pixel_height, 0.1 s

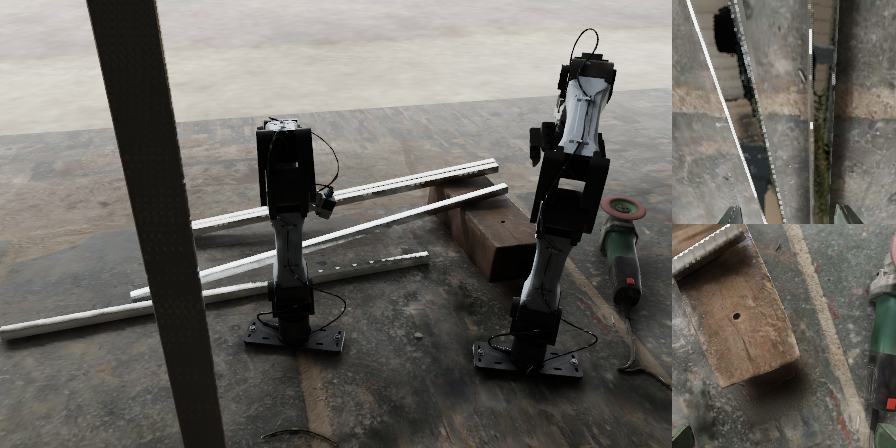R 457 530 1072, 9 88 46, 99 -2 -16, 92. L -115 715 1087, -2 100 -2, 21 -2 -98, 49. Camera 836, 0 53 85, 100 0 0

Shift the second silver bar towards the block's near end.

R559163306 L309221135504488490501
